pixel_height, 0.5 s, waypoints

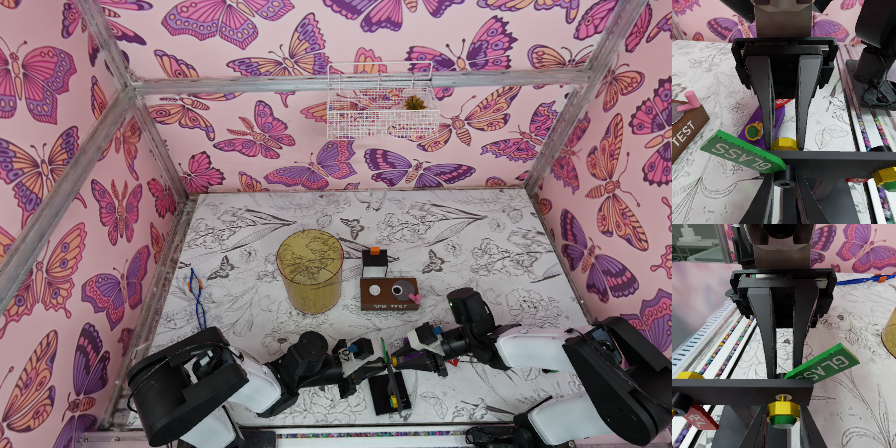R 120 791 271, -94 29 -19, -20 1 98, 21. L 77 794 262, 93 32 18, 19 0 -98, 15. Camera 887, -1 77 64, 100 2 0

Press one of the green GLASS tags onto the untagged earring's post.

R393361097500499501490 L381365094500500500494
